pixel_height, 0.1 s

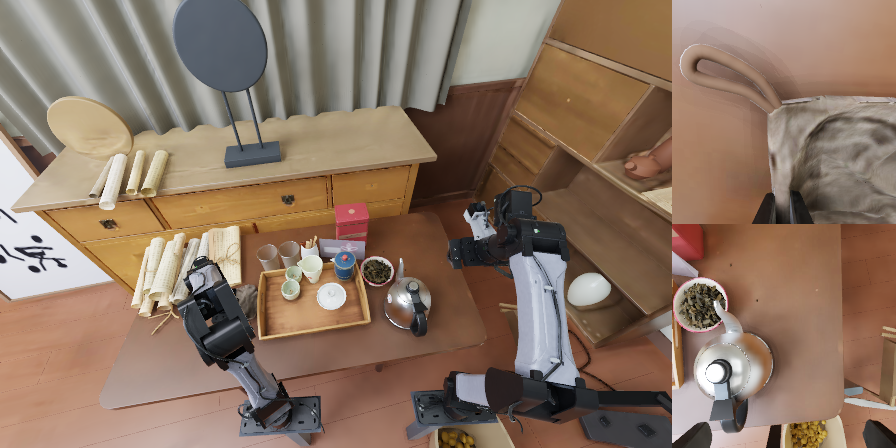R 321 576 414, -3 87 48, 100 1 5, 92. L -351 849 379, 3 100 -2, -20 2 98, 9. Camera 890, -2 74 68, 100 2 0

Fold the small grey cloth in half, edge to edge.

L229307091494498501491
